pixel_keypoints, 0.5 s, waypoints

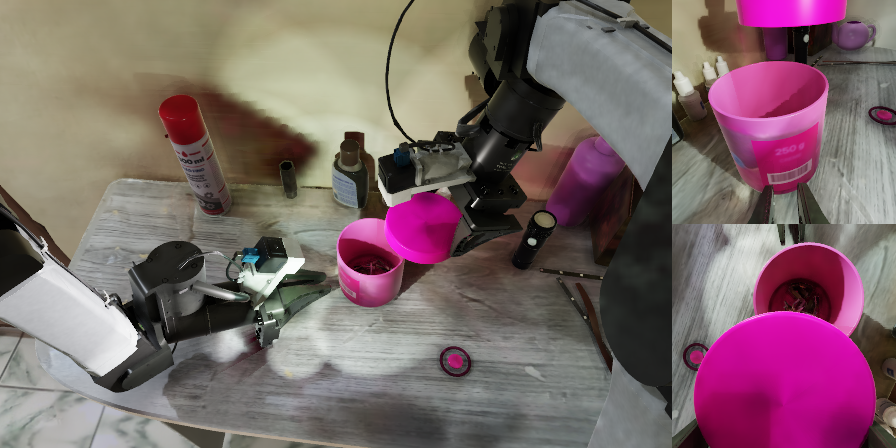R 125 -6 556, -31 64 71, -29 -77 57, 88. L -21 78 607, 93 -17 34, 33 78 -53, 16. Camera 595, -4 -57 -82

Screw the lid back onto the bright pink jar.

R645369519609520537582458494 L392626528487612519478573524
